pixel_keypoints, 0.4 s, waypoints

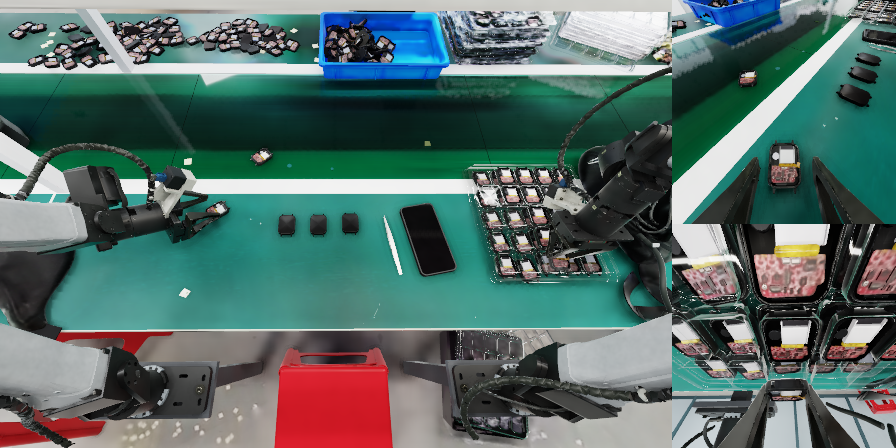R 442 57 538, -1 65 76, 100 2 0, 36. L -279 -37 597, 68 -24 70, 60 73 -34, 54. Camera 562, 1 -42 -91

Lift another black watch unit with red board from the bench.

R769483509718545506728546506 L309501517380500512364462517
